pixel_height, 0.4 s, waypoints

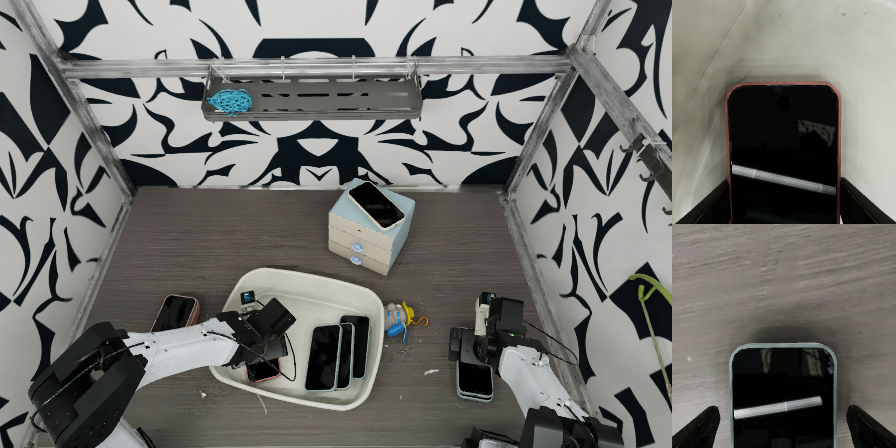R 311 875 341, 5 92 39, 99 1 -16, 89. L -171 890 350, -8 93 36, 97 -1 25, 74. Camera 910, 0 78 62, 100 0 0

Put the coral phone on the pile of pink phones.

R474338075512500495501 L262337061507501493459
